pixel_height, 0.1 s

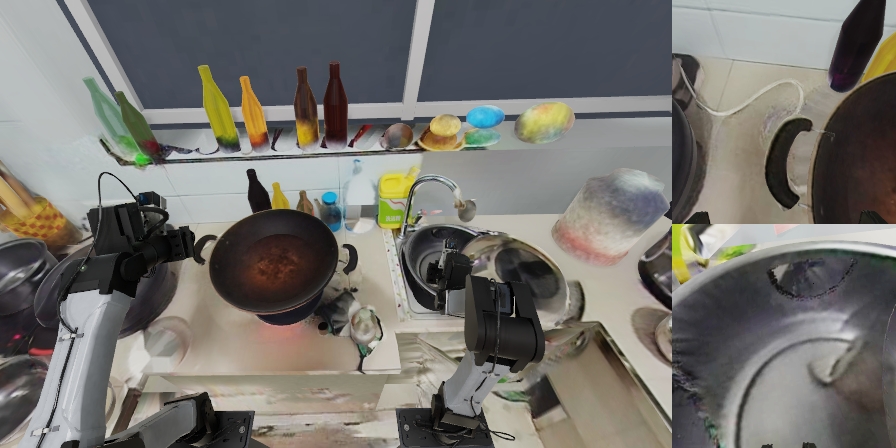R 320 753 532, 18 48 86, 98 -1 -20, 15. L -387 486 425, -13 59 80, 99 -1 17, 70. Camera 812, -2 72 69, 100 3 0

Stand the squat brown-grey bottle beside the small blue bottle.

R441254100501501499485 L176239326500500500501
